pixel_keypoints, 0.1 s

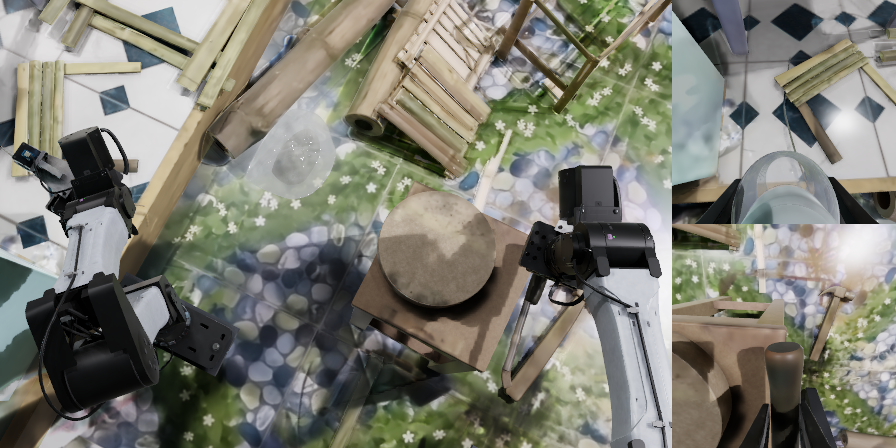R 306 52 936, 6 10 99, 92 38 -10, 23. L -431 -61 1055, -62 -14 77, 47 -85 22, 59. Camera 1363, 0 -24 -97

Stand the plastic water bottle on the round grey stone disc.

R740550502708553501721561503 L264449494255409494229460497
